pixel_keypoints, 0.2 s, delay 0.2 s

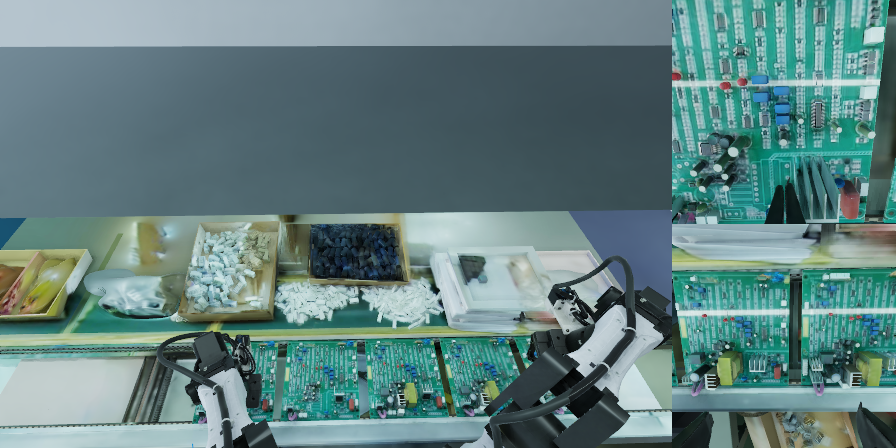R 450 271 721, -2 50 87, 100 0 3, 90. L -209 387 793, -2 50 86, 100 -2 3, 0. Camera 947, 1 -69 -72

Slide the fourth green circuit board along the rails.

R754678500689696500743695500 L385741476405749479396749479
